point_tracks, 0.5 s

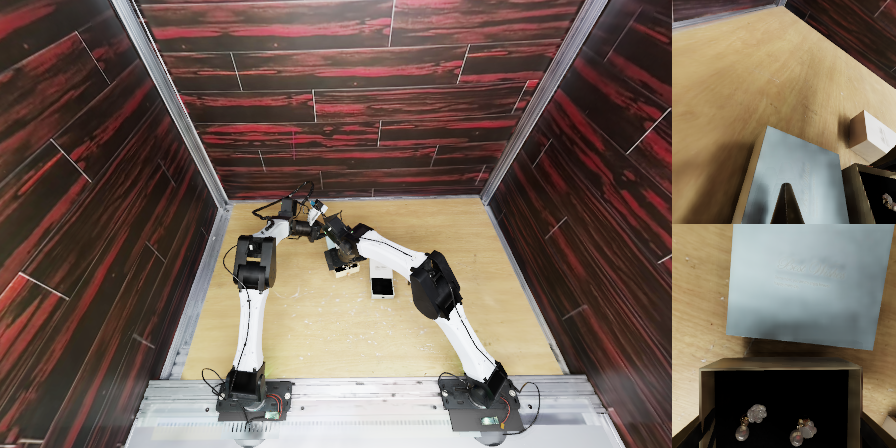R 25 129 987, -10 35 93, 95 -26 20, 87. L -19 30 1051, 93 11 36, 30 36 -88, 0. Camera 892, -3 -63 -78
0: (347.8, 251.5, 0.875)
1: (328.8, 264.3, 0.976)
2: (357.0, 255.9, 0.997)
10: (300.4, 228.3, 1.008)
11: (331.8, 232.8, 1.042)
12: (330.3, 230.8, 1.060)

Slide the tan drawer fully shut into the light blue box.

0: (347.0, 251.8, 0.891)
1: (330.3, 264.4, 0.995)
2: (358.2, 257.4, 1.009)
10: (302.5, 232.6, 1.023)
11: (333.3, 237.1, 1.058)
12: (331.8, 235.1, 1.075)
